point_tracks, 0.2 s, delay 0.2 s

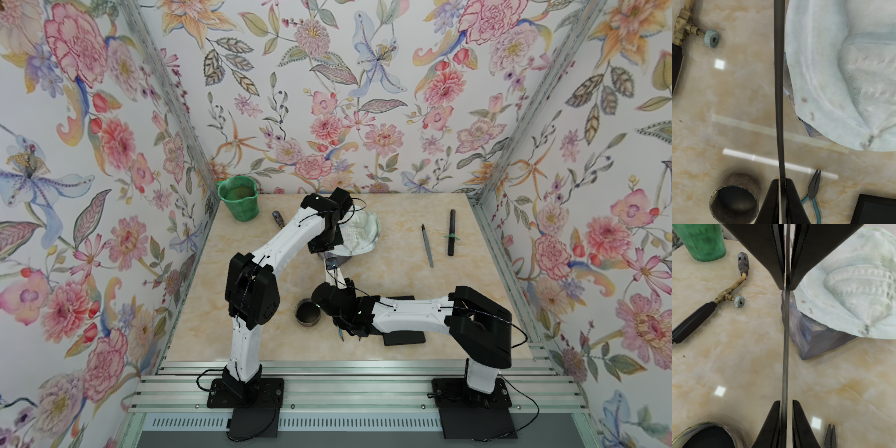R -15 172 860, -23 -33 91, 96 -22 16, 8. L -40 75 887, -7 44 90, 97 -19 17, 3. Camera 901, 0 -64 -77
0: (340.9, 303.2, 0.751)
1: (326.8, 281.2, 0.858)
2: (335.5, 279.0, 0.863)
10: (324.7, 232.1, 0.779)
11: (326.9, 247.0, 0.888)
12: (319.9, 248.4, 0.885)

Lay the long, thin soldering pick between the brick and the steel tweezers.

0: (340.9, 303.2, 0.751)
1: (328.0, 280.9, 0.859)
2: (334.3, 279.3, 0.862)
10: (324.7, 232.0, 0.779)
11: (332.6, 245.6, 0.892)
12: (314.2, 249.7, 0.882)
